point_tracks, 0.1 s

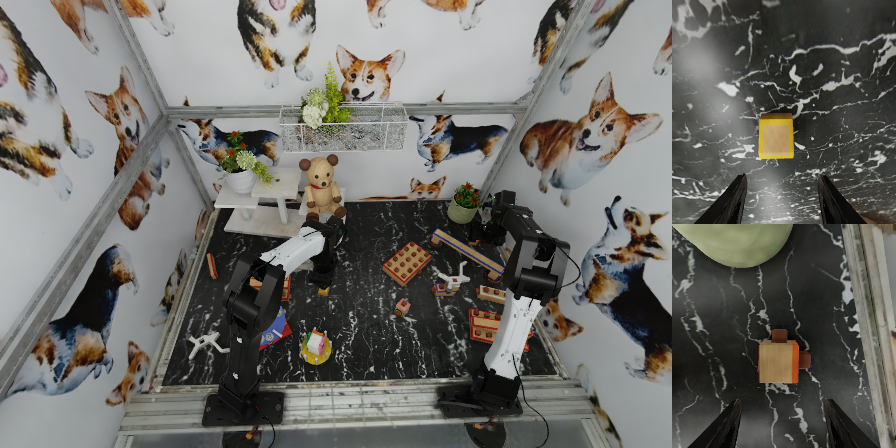R 523 57 1047, 6 34 94, 98 14 -11, 61. L -34 180 920, 4 64 76, 24 -75 62, 50. Camera 884, 0 -65 -76
0: (493.9, 228.9, 0.935)
1: (467.5, 238.1, 1.052)
2: (490.4, 241.3, 1.042)
10: (322.3, 259.4, 0.828)
11: (328.1, 270.6, 0.942)
12: (322.4, 289.6, 0.898)

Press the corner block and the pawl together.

0: (494.7, 226.2, 0.934)
1: (468.5, 234.7, 1.052)
2: (491.5, 238.1, 1.042)
10: (321.9, 260.6, 0.830)
11: (326.3, 272.4, 0.943)
12: (320.8, 291.2, 0.898)
